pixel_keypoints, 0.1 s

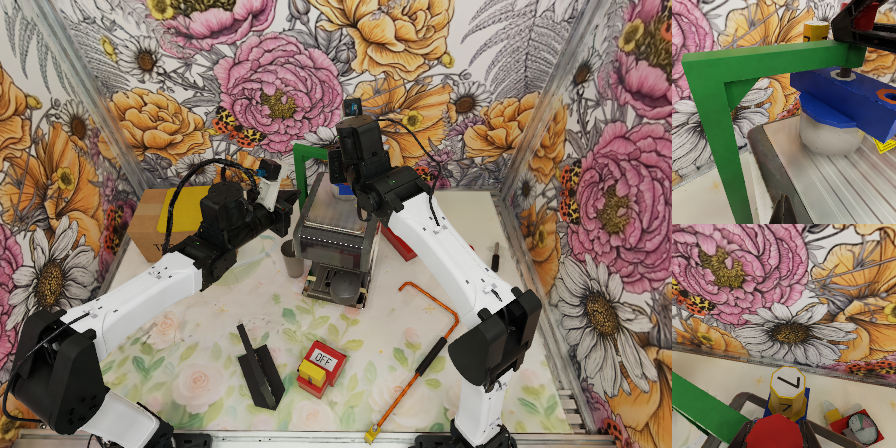R 25 -146 763, -14 -44 89, 99 -12 10, 26. L -86 -60 787, 62 -47 63, 78 48 -41, 0. Camera 883, -1 -64 -77

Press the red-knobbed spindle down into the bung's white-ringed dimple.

R524424505504398506521396504 L416497500463460500456454500
